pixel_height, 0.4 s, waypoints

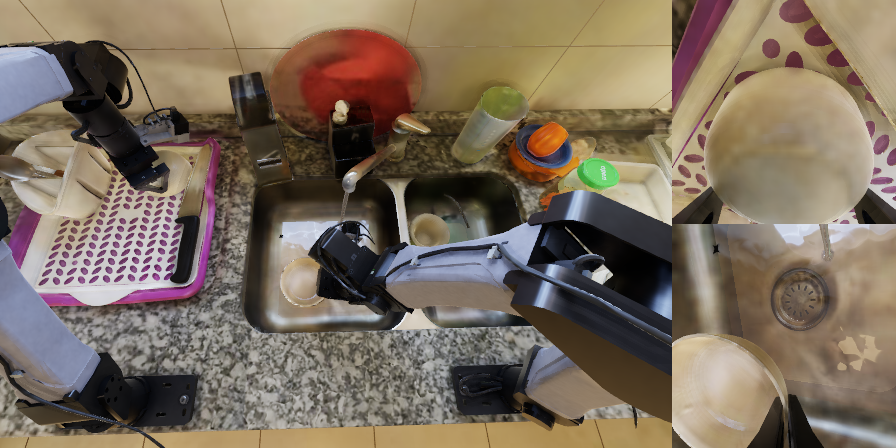R -4 613 146, -35 92 20, 93 36 -6, 4. L -376 513 348, -6 100 2, 67 5 -74, 91. Camera 710, 1 91 42, 100 -1 0

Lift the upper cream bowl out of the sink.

R314277186501499553496 L136166238499499500501
